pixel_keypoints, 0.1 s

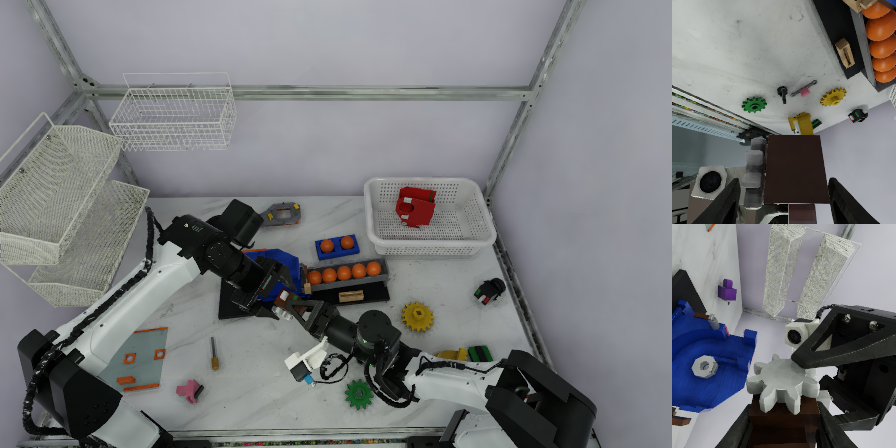R -84 171 741, -87 -37 32, -13 -46 -88, 40. L -107 156 732, 56 59 59, 47 -80 36, 61. Camera 891, 1 -65 -76

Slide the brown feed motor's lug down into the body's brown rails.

R511666500460626477458623524 L408574507460592507439645507
